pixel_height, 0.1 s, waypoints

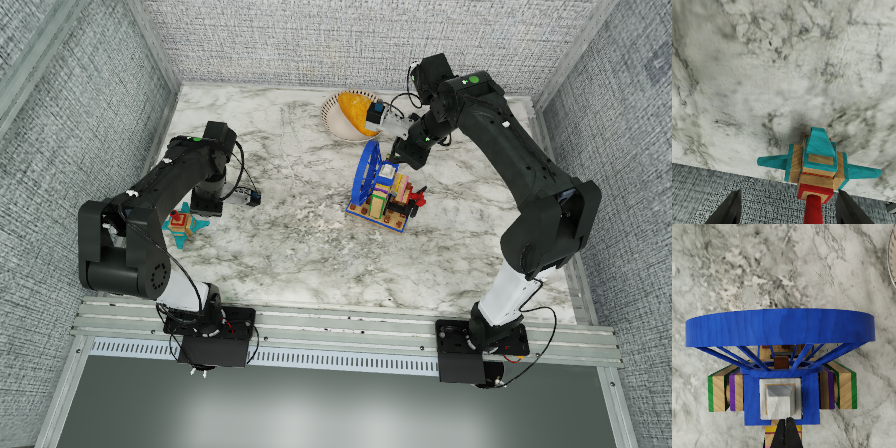R 127 643 493, -41 90 15, 38 2 93, 0. L -306 761 449, -35 93 14, -1 15 -99, 54. Camera 865, 0 89 46, 100 0 0

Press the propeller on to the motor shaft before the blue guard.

R393158223500500500500 L178208114482506521501
